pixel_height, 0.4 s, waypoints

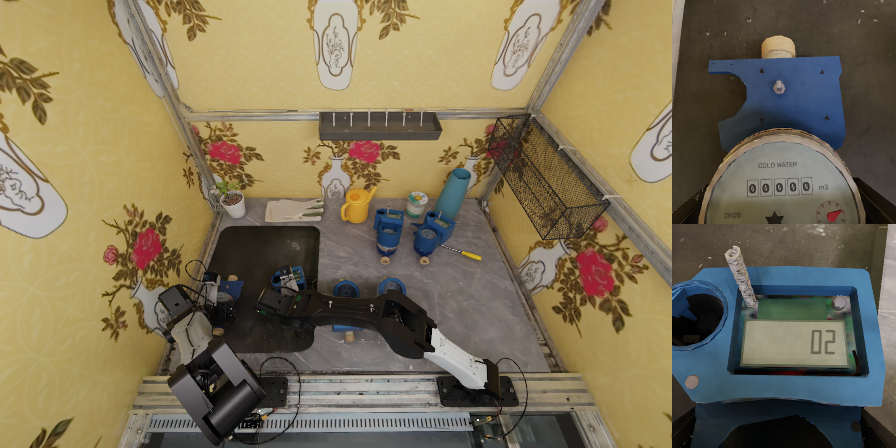R -146 827 402, -17 72 68, 96 -2 26, 86. L -364 814 358, -2 80 59, 100 2 1, 78. Camera 883, -1 76 65, 100 1 0

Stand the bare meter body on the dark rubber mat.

R294297043499500501487 L220308060500500501483
